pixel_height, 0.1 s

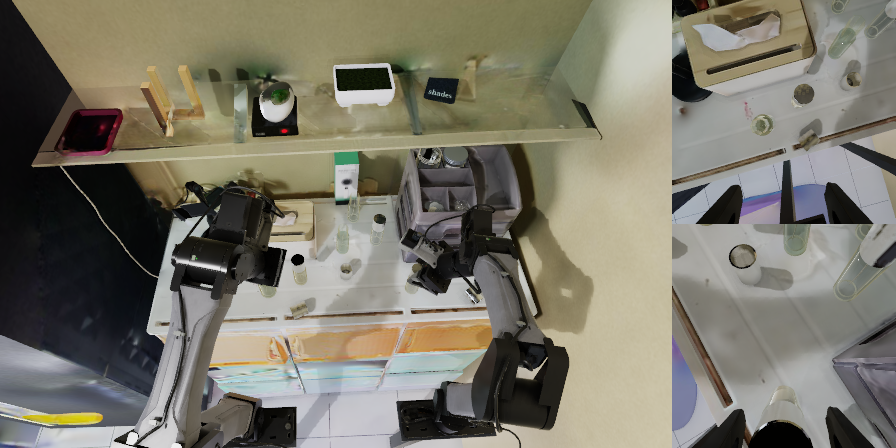R 192 807 396, -51 81 28, 48 0 88, 56. L -138 651 337, 10 89 45, 97 1 -23, 58. Camera 903, 0 84 55, 100 0 0

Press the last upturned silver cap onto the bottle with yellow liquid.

R417265124505498505501 L271259242499514505494
